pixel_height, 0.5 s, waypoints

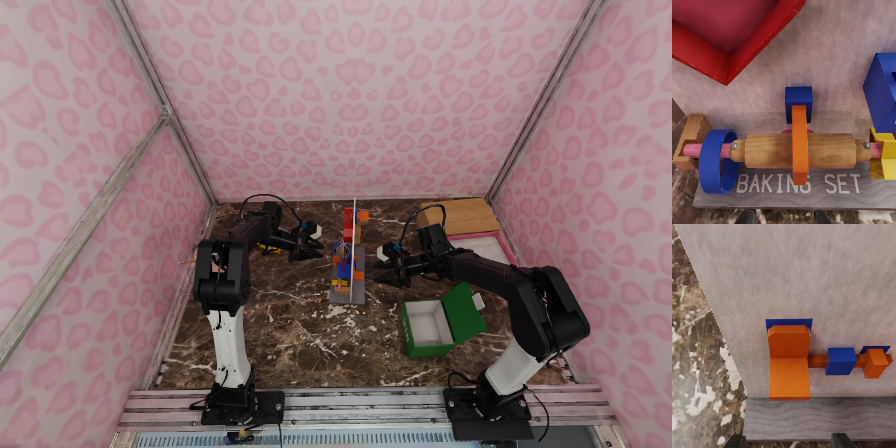R 109 744 429, -89 46 6, 7 1 100, 43. L -64 749 512, 88 47 -2, -4 4 -100, 30. Camera 873, -1 77 64, 100 2 0

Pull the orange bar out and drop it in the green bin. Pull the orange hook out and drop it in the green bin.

R377273128499499500499 L321253127494502495499
